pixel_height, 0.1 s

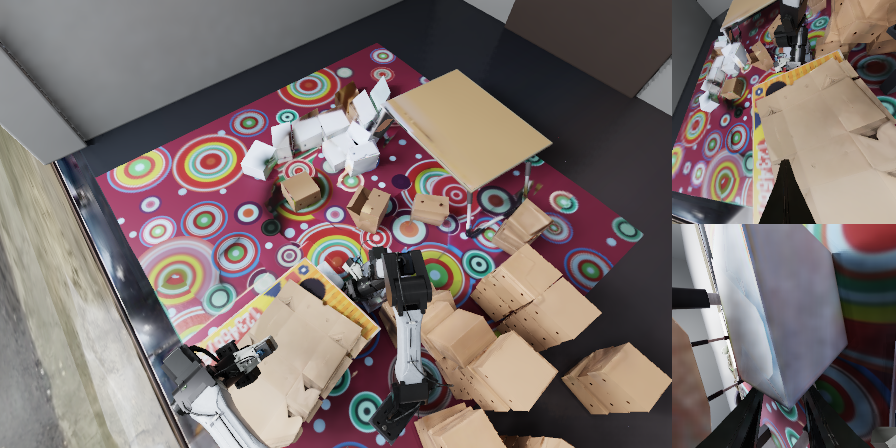R 26 1154 393, -71 69 -12, 66 72 23, 42. L -190 891 181, 43 65 63, 54 37 -75, 0. Camera 1260, 0 86 51, 100 0 0

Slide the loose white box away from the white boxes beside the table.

R345298104508496498507 L259346369
